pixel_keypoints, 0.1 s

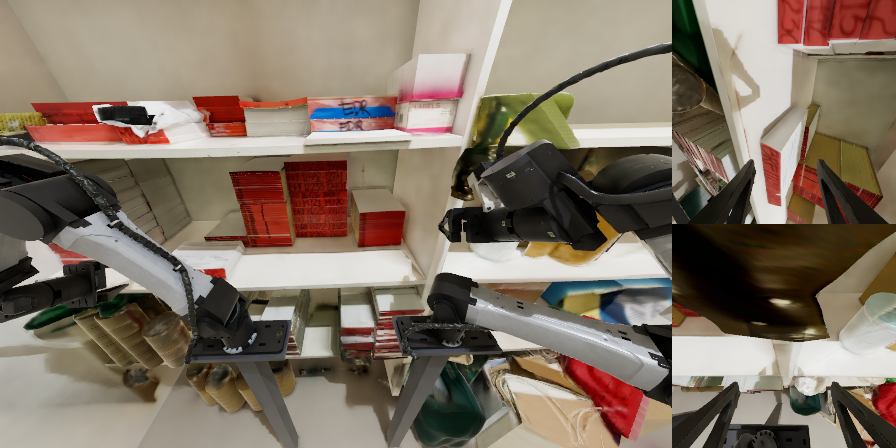R 283 5 415, 0 5 100, 100 -4 0, 93. L -595 140 521, 0 -4 100, -4 -100 -4, 62. Camera 443, -2 -86 -50

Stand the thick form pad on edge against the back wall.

L237586559297544549297591542
